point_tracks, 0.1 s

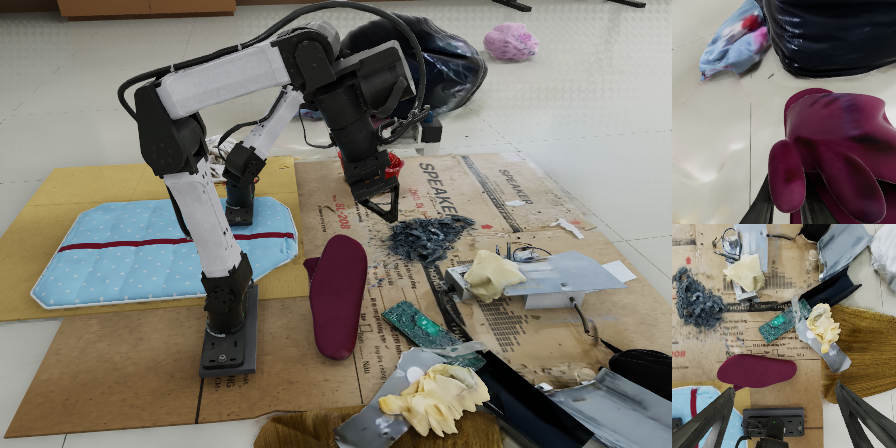R 74 -40 752, 42 73 54, 8 56 -82, 92. L 88 -367 1651, -19 16 97, 97 16 17, 18. Camera 687, 0 -84 -54
0: (352.8, 132.1, 0.687)
1: (378.9, 179.7, 0.798)
2: (390.9, 217.8, 0.705)
10: (371.7, 99.8, 1.535)
11: (367.6, 115.4, 1.655)
12: (356.7, 113.2, 1.648)

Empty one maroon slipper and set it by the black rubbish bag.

0: (352.7, 132.0, 0.687)
1: (378.9, 179.6, 0.798)
2: (390.8, 217.7, 0.705)
10: (366.0, 103.5, 1.561)
11: (356.0, 115.0, 1.678)
12: (350.5, 113.3, 1.672)
